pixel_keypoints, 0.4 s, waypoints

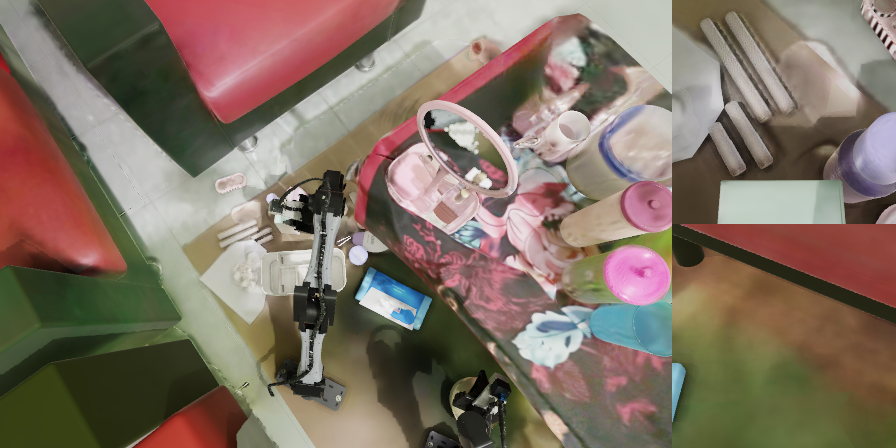R 353 366 938, 35 -64 69, 91 40 -10, 0. L -141 -20 1111, -74 8 67, 9 -97 21, 32. Camera 1222, 0 -22 -97

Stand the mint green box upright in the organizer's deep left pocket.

R640799500640722501650729500 L480483485450483483450494489
